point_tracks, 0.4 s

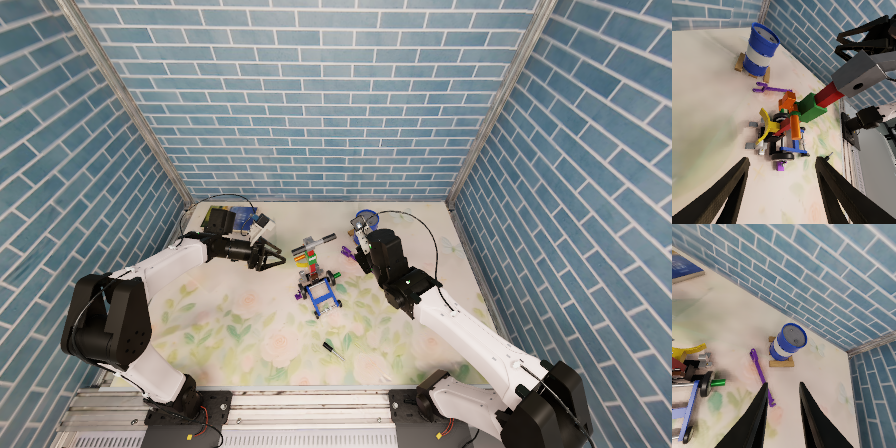R 93 47 705, -12 -37 92, 85 -51 -9, 32. L -169 95 756, 88 19 44, 38 27 -88, 67. Camera 801, 1 -64 -77
0: (381.5, 262.5, 0.594)
1: (361.2, 245.5, 0.708)
2: (377.3, 236.0, 0.703)
10: (237.6, 249.7, 0.704)
11: (282.3, 261.5, 0.718)
12: (277.1, 250.4, 0.794)

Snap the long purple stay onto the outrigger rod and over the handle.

0: (387.6, 254.2, 0.631)
1: (369.8, 254.9, 0.749)
2: (381.9, 242.7, 0.752)
10: (242.4, 258.6, 0.750)
11: (283.8, 270.6, 0.758)
12: (281.4, 253.9, 0.831)
